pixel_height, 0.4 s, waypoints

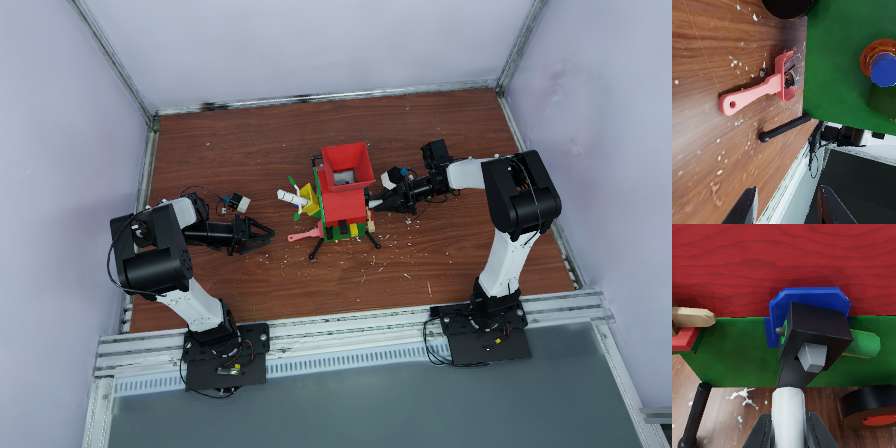R 90 859 503, -93 34 -15, -15 2 99, 18. L -188 852 407, 90 42 12, 42 -91 7, 34. Camera 936, -2 89 46, 100 2 0

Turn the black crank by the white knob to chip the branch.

R377199079502501501494 L267237084500500500501
